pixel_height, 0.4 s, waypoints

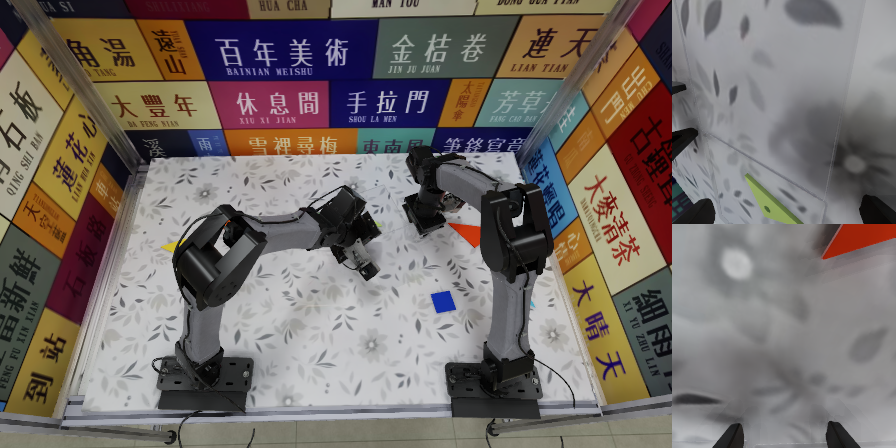R 228 889 515, 0 100 0, 38 0 -92, 51. L 83 869 460, 54 81 25, -74 59 -33, 84. Camera 906, 1 86 51, 100 -1 0

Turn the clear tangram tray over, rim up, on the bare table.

R418227018500500500499 L369243036498504498500
